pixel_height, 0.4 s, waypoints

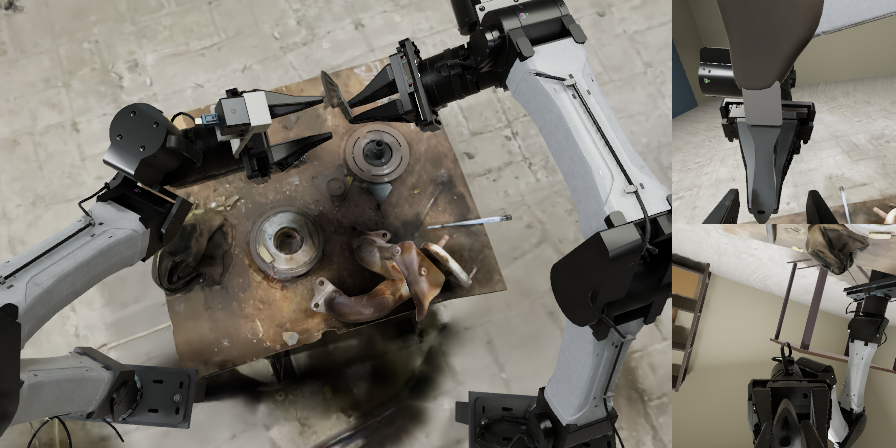R 33 584 324, -90 41 -16, 28 24 -93, 16. L -15 546 292, 96 -11 24, 26 25 -93, 40. Camera 844, 1 96 29, 100 -1 0

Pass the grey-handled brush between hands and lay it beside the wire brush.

R357111260500500500484 L340106306500499501501
